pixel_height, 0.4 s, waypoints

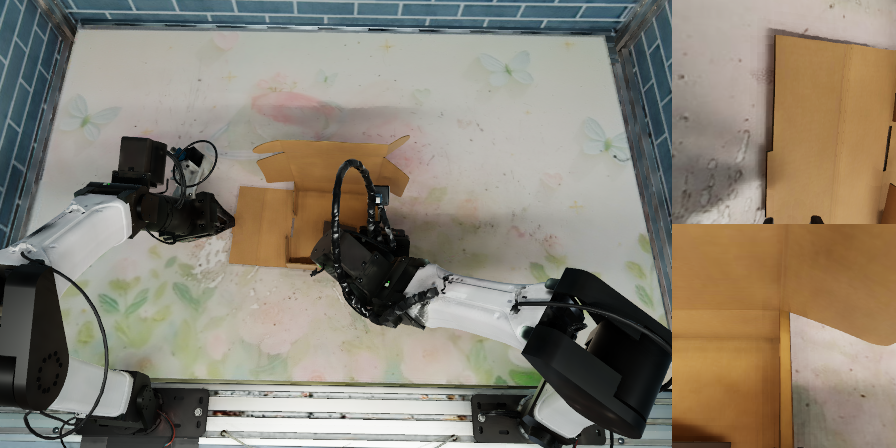R 70 791 296, 7 65 76, 100 -4 -6, 6. L -187 802 310, 53 82 21, 84 -54 0, 16. Camera 839, 0 93 36, 100 0 0

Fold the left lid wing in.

R376228049501500501495 L251200082510466480492
